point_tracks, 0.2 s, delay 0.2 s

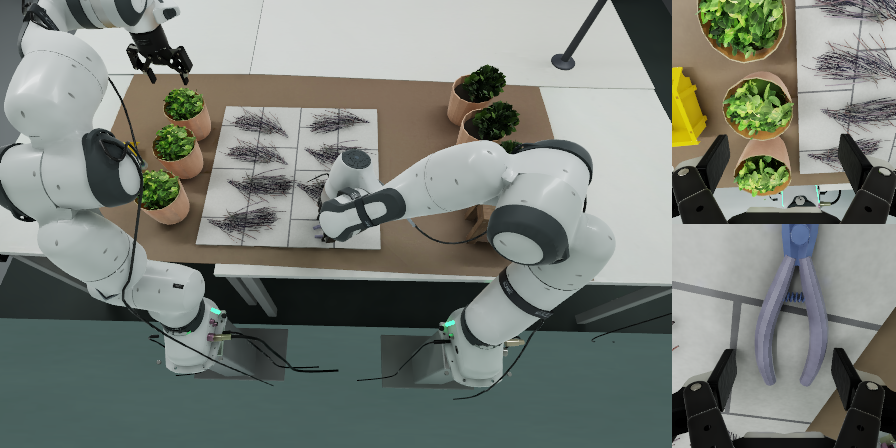R -42 16 1134, -25 48 84, 20 87 -44, 72. L -450 -385 1012, 1 50 86, 100 8 -5, 87. Camera 1036, 0 -45 -89
0: (331.9, 209.0, 1.033)
1: (319.6, 216.3, 1.154)
2: (325.3, 242.7, 1.114)
10: (151.7, 42.0, 0.908)
11: (190.0, 83.9, 1.009)
12: (151.8, 81.7, 1.014)

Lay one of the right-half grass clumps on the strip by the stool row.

0: (332.5, 205.7, 1.017)
1: (320.2, 213.4, 1.138)
2: (325.8, 240.0, 1.098)
